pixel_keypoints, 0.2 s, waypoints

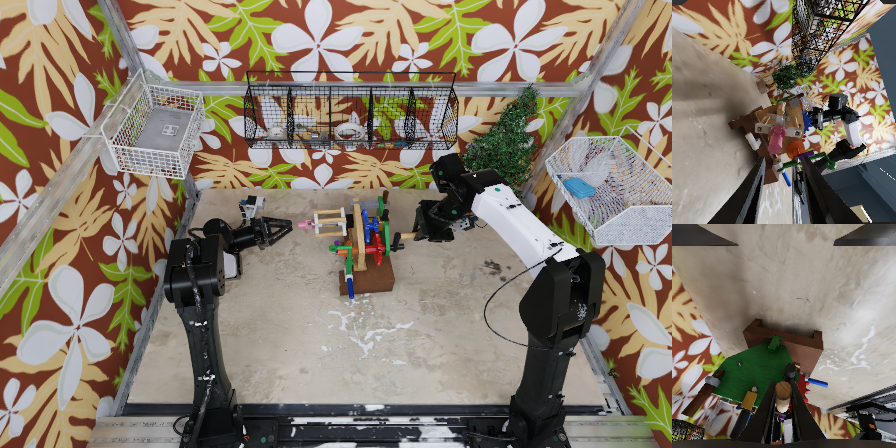R 205 27 879, -33 43 84, 13 90 -41, 15. L -131 7 944, 95 -26 16, 8 -30 -95, 35. Camera 874, 0 -64 -77

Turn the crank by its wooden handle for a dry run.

R609484499580508498582523502 L409527505452503507453513506
